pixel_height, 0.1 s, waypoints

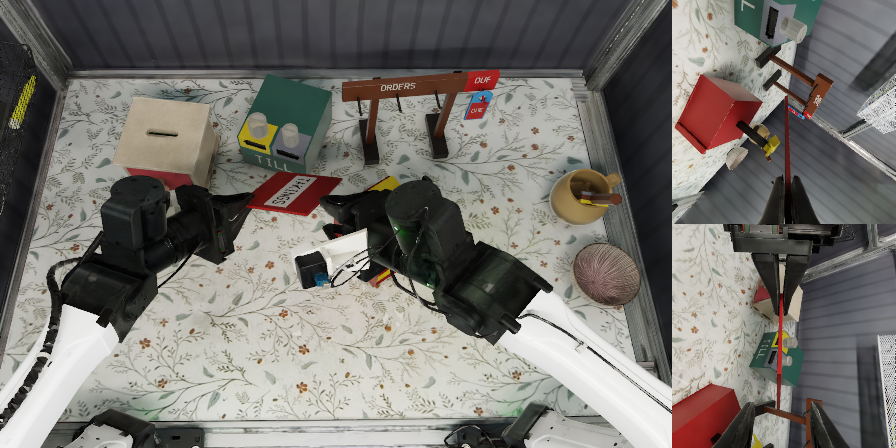R 0 626 282, -68 49 55, -10 -80 59, 36. L -123 678 327, 63 44 64, -8 -79 61, 4. Camera 928, 1 92 40, 100 -1 0

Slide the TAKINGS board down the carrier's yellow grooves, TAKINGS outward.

R325213295499498499501 L246201250500500500496
